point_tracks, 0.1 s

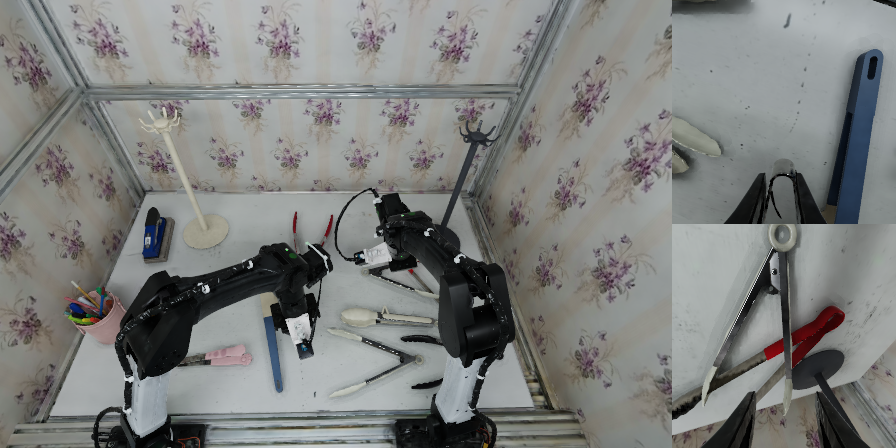R 173 89 952, 20 32 93, -16 -92 35, 42. L -86 258 846, 7 77 64, -95 25 -19, 21. Camera 891, 2 -65 -76
0: (399.3, 245.7, 0.841)
1: (403.3, 268.6, 0.941)
2: (398.2, 246.5, 0.963)
10: (291.9, 300.5, 0.770)
11: (291.1, 335.1, 0.842)
12: (308.0, 329.8, 0.850)

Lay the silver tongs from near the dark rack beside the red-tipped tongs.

0: (399.3, 245.7, 0.841)
1: (403.3, 268.7, 0.941)
2: (398.2, 246.4, 0.963)
10: (294.8, 303.3, 0.772)
11: (295.1, 335.8, 0.847)
12: (303.4, 333.8, 0.850)
